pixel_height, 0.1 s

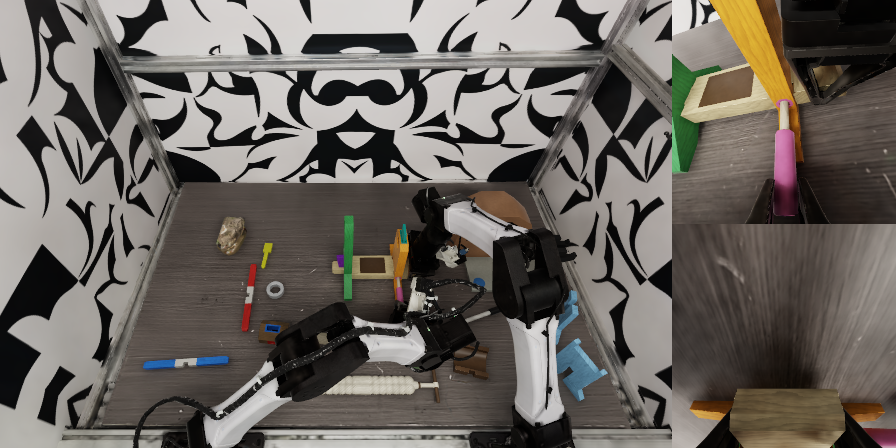R 194 852 549, -24 97 2, 0 3 -100, 60. L 158 853 436, -13 51 85, 96 28 -2, 15. Camera 882, 0 78 63, 100 0 0

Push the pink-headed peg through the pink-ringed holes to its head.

R410269029497497501486 L403309029500500500485
